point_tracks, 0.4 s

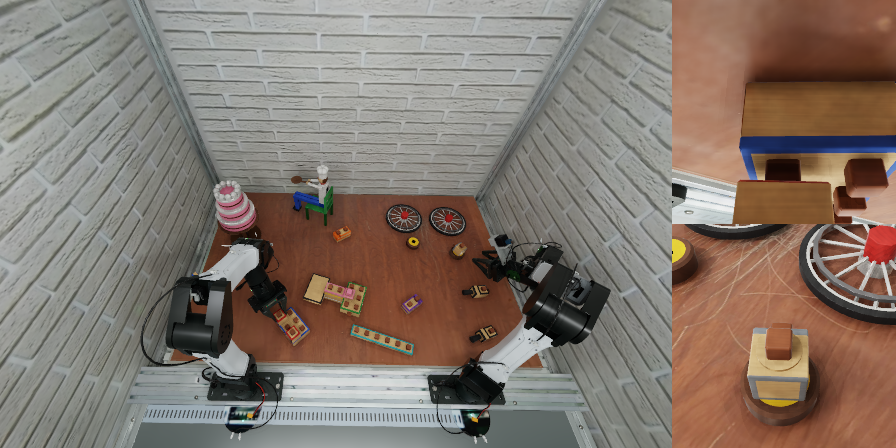R 501 115 951, -49 -26 83, 83 -44 35, 49. L -170 271 820, 32 84 44, 77 -50 41, 31. Camera 889, 1 -62 -79
0: (516.8, 271.3, 0.851)
1: (474.3, 262.3, 0.939)
2: (487.1, 252.6, 0.963)
10: (261.7, 284.8, 0.767)
11: (286.3, 309.4, 0.830)
12: (271.8, 320.2, 0.810)

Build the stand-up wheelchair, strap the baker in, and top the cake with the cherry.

0: (516.8, 271.3, 0.851)
1: (474.2, 262.3, 0.938)
2: (487.1, 252.6, 0.963)
10: (261.7, 285.0, 0.773)
11: (281.9, 312.6, 0.830)
12: (276.3, 316.8, 0.822)
